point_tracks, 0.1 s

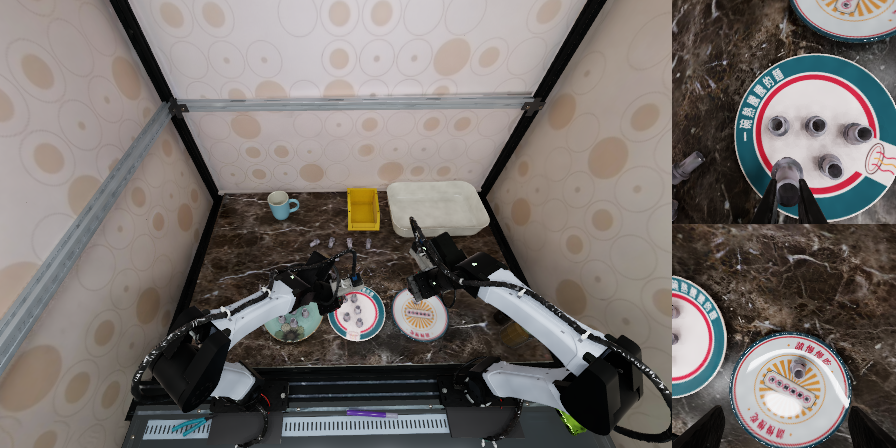R 246 171 797, -14 30 94, 92 -30 24, 80. L 16 219 829, 54 33 77, 27 80 -53, 14. Camera 877, 0 -62 -78
0: (443.2, 278.9, 0.684)
1: (406.9, 289.9, 0.785)
2: (436.5, 277.7, 0.809)
10: (317.6, 291.9, 0.736)
11: (343.1, 303.0, 0.820)
12: (339.9, 292.2, 0.838)

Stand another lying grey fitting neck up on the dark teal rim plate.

0: (443.2, 278.9, 0.684)
1: (406.8, 289.9, 0.785)
2: (436.6, 277.7, 0.809)
10: (319.6, 291.9, 0.751)
11: (343.3, 303.4, 0.836)
12: (340.6, 294.8, 0.851)
